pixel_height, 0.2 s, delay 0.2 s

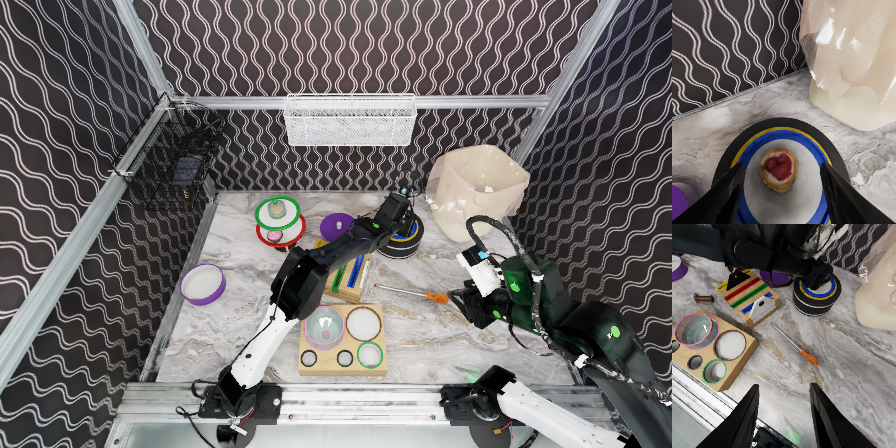R 260 587 295, -36 70 62, 86 0 50, 44. L 201 733 632, 44 53 73, 86 -2 -50, 66. Camera 870, -1 77 63, 100 1 0

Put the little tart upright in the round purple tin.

R461290284500500500501 L400220103496501504501
